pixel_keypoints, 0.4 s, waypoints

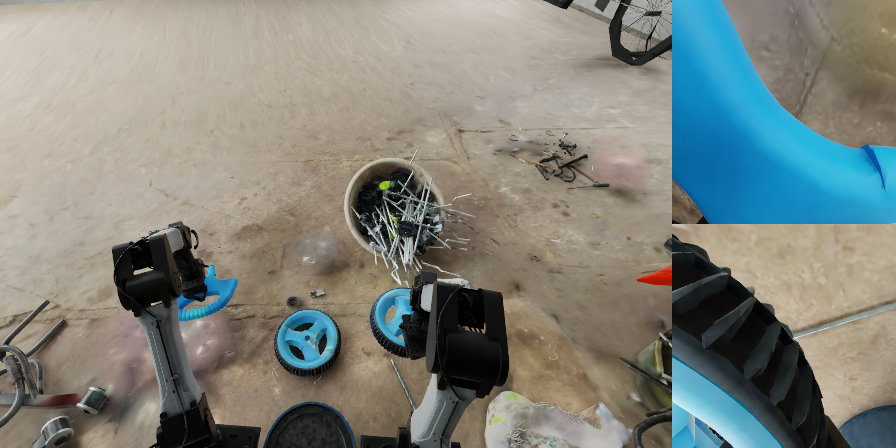R 202 331 849, -2 72 70, 5 70 -72, 42. L -426 207 1006, 1 70 72, -37 -67 65, 67. Camera 1009, 0 -67 -75

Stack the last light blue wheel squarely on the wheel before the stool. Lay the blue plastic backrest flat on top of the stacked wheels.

R559648490551672479554683516 L357553457370579451371598477
